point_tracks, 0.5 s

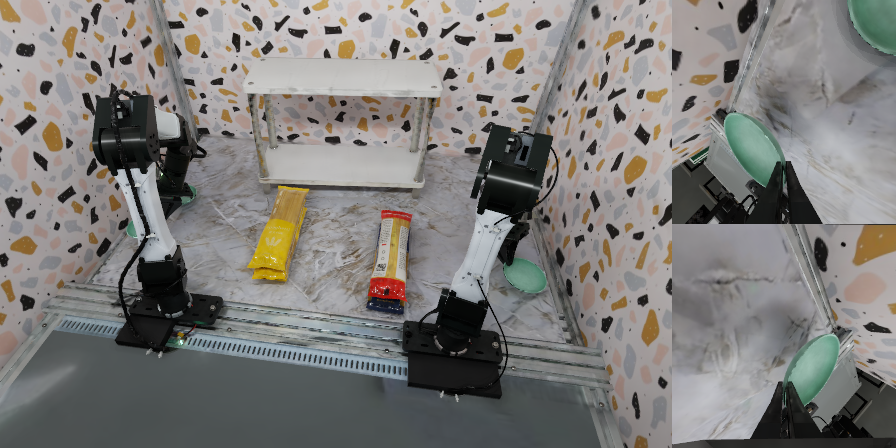R 403 86 939, 31 89 33, 59 10 -80, 5. L -457 -22 1060, -38 83 41, 76 3 65, 5. Camera 770, 0 -74 -68
0: (498.6, 214.6, 0.899)
1: (502.8, 259.6, 0.949)
2: (512.7, 261.4, 0.929)
10: (173.2, 176.0, 1.010)
11: (168.3, 215.9, 1.068)
12: (158.6, 215.5, 1.052)

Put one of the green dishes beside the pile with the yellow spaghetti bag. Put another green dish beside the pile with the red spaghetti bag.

0: (499.0, 212.9, 0.895)
1: (504.2, 258.2, 0.944)
2: (512.1, 259.6, 0.928)
10: (172.5, 174.1, 1.006)
11: (165.9, 213.9, 1.062)
12: (158.1, 213.5, 1.049)
